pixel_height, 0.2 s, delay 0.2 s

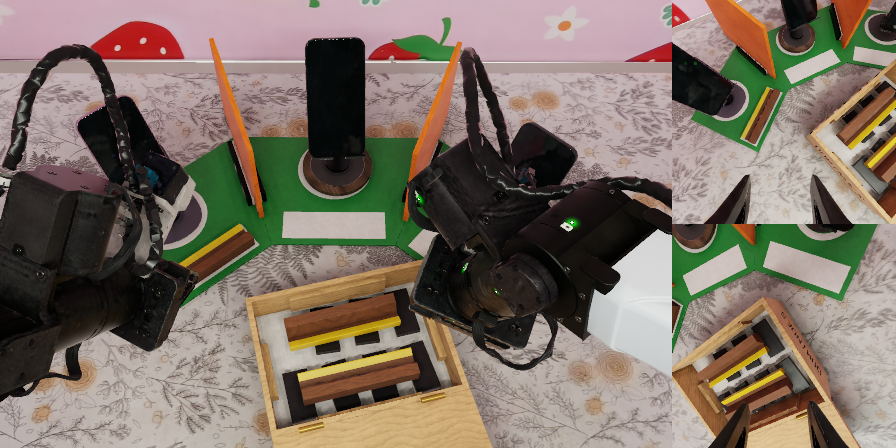R 106 593 281, -14 94 31, 91 24 -33, 44. L -159 565 298, 26 76 59, 89 5 -46, 44. Camera 759, 0 85 53, 100 0 0

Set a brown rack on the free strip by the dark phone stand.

R438300158492523500501 L120322208491519501501
